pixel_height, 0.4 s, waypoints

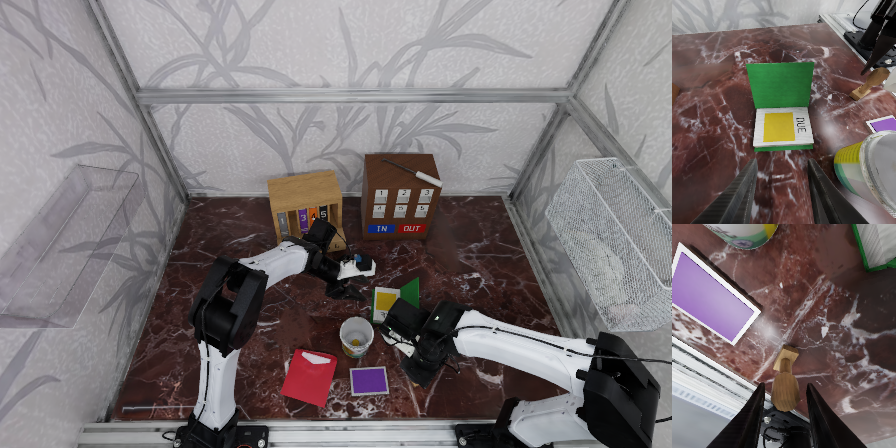R 190 825 253, 0 100 -1, 70 1 72, 44. L 69 808 454, 80 59 -14, -17 0 -98, 50. Camera 889, 0 77 64, 100 0 0

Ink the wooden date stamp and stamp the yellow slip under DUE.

R418371060500499500499 L362289082500500500501
